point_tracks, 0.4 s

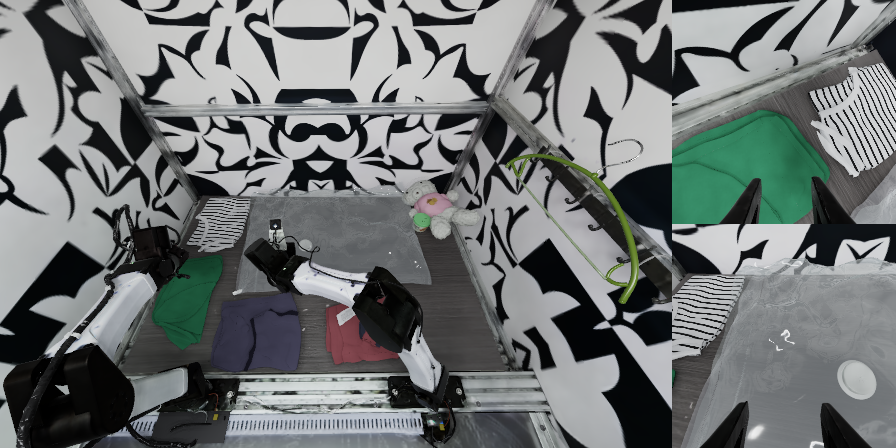R -189 73 788, -23 -31 92, 97 -7 22, 49. L -507 114 744, -46 5 89, 48 -83 30, 35. Camera 801, 0 -63 -78
0: (278.3, 263.2, 0.677)
1: (266.9, 247.2, 0.780)
2: (288.8, 245.3, 0.796)
10: (164.9, 264.6, 0.637)
11: (177.5, 253.2, 0.752)
12: (165.3, 268.7, 0.736)

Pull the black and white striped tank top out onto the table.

0: (283.0, 259.3, 0.659)
1: (269.7, 243.6, 0.760)
2: (292.0, 241.2, 0.777)
10: (164.9, 264.7, 0.637)
11: (177.6, 253.1, 0.752)
12: (165.3, 268.9, 0.736)
